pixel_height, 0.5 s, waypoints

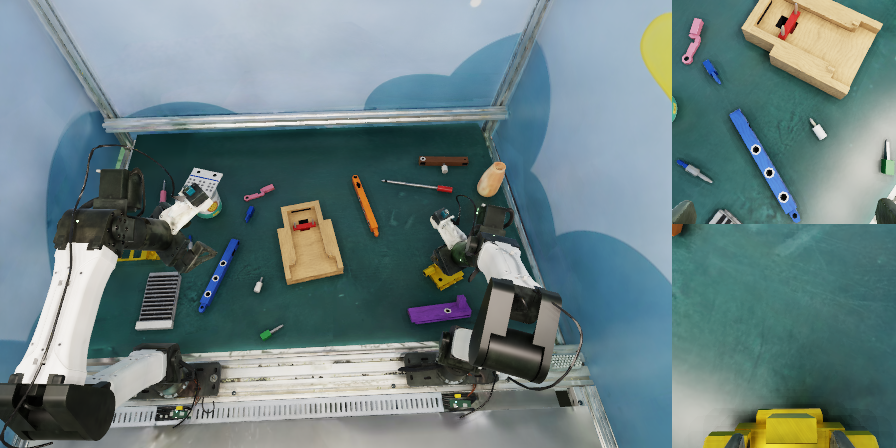R 268 885 471, -25 86 44, 88 0 48, 43. L -278 701 410, 43 81 40, 67 1 -74, 91. Camera 946, 0 84 54, 100 0 0

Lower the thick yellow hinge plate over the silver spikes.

R440257041500501500499 L198238245
